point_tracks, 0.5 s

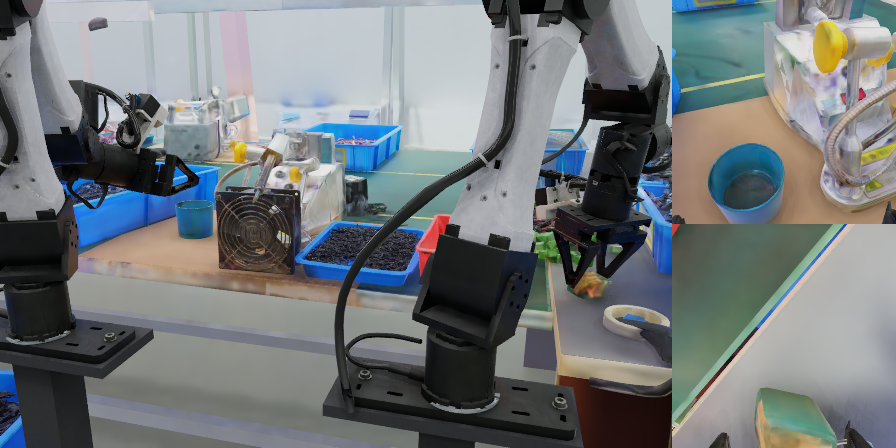R 332 67 791, -7 92 39, 91 -10 39, 51. L -266 -76 974, 56 9 82, 81 15 -57, 92. Camera 313, 0 -96 -28
0: (610.6, 189.0, 0.744)
1: (567.5, 278.4, 0.777)
2: (607.9, 271.2, 0.805)
10: (107.0, 164.0, 0.875)
11: (194.9, 180.9, 0.942)
12: (150.0, 173.4, 1.006)

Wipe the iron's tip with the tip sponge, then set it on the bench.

0: (618.6, 124.6, 0.720)
1: (573.9, 220.3, 0.756)
2: (620.3, 211.1, 0.786)
10: (107.0, 163.9, 0.875)
11: (194.9, 180.7, 0.942)
12: (150.0, 173.3, 1.006)
